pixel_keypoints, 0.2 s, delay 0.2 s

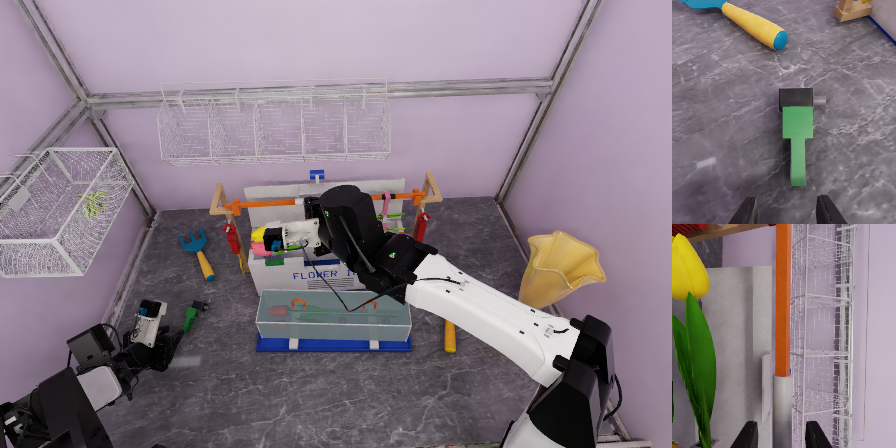R -49 -30 655, -47 -40 79, -4 -88 -47, 30. L -383 254 803, 22 -19 96, 96 21 -18, 36. Camera 809, -1 -67 -74

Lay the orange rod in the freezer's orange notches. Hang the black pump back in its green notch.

R504517500475496502473457498 L298708499349668498331658498
